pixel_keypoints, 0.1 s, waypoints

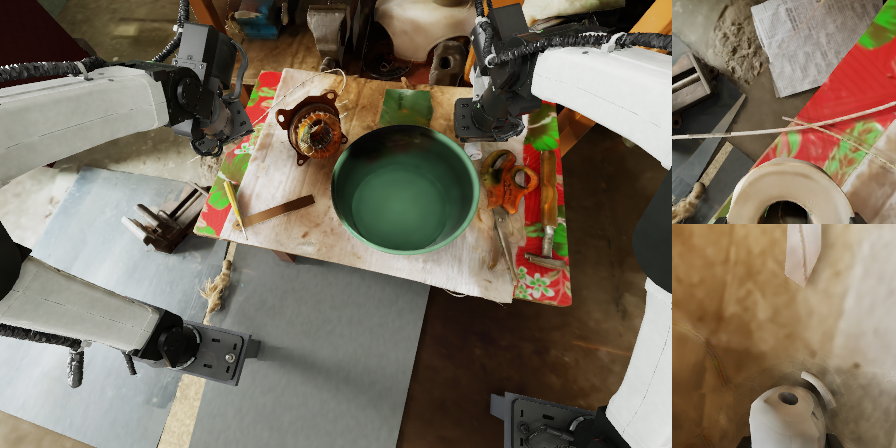R 259 -168 604, 12 9 99, 99 0 -12, 30. L -210 -176 609, -15 -11 98, 89 -45 8, 52. Camera 877, -10 -37 -92

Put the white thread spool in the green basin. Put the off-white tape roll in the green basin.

R666307448634354456645353462 L372316390396339410380350414
